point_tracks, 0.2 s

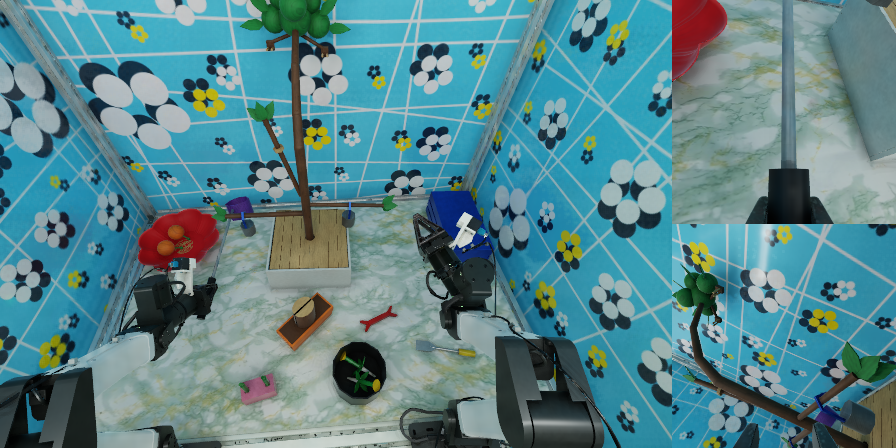R 191 -7 727, -44 -81 39, 22 32 92, 29. L -338 171 835, 24 -24 94, 96 -10 -27, 20. Camera 839, -1 -65 -76
0: (447.1, 265.3, 0.681)
1: (418.0, 217.5, 0.704)
2: (417.5, 224.4, 0.750)
10: (178.0, 310.2, 0.722)
11: (216.5, 287.3, 0.829)
12: (204.0, 288.0, 0.840)

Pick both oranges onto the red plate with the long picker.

0: (447.1, 265.3, 0.681)
1: (418.0, 217.4, 0.704)
2: (417.5, 224.4, 0.750)
10: (185.0, 317.4, 0.736)
11: (212.5, 291.5, 0.849)
12: (205.4, 291.1, 0.851)
